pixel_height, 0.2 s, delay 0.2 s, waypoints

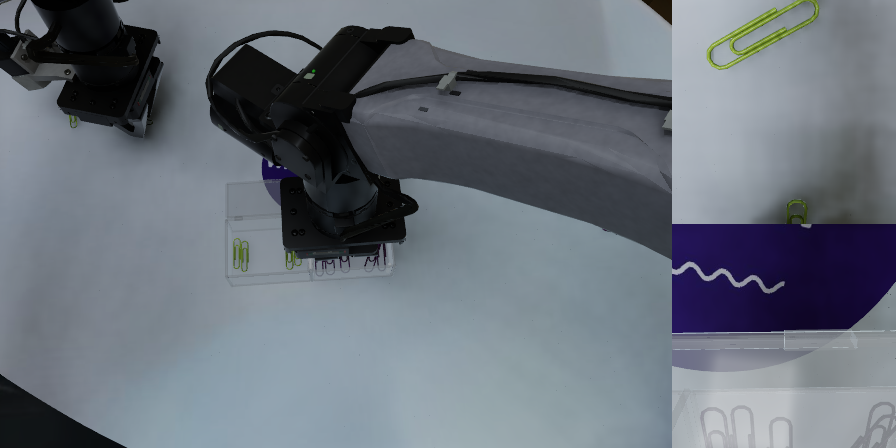R 9 545 188, 2 100 -2, 100 -2 8, 9. L -213 553 334, -1 100 -3, 21 3 98, 24. Camera 567, 0 93 36, 100 0 0

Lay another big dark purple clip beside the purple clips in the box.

R342243020501500502495 L139117010502501500499
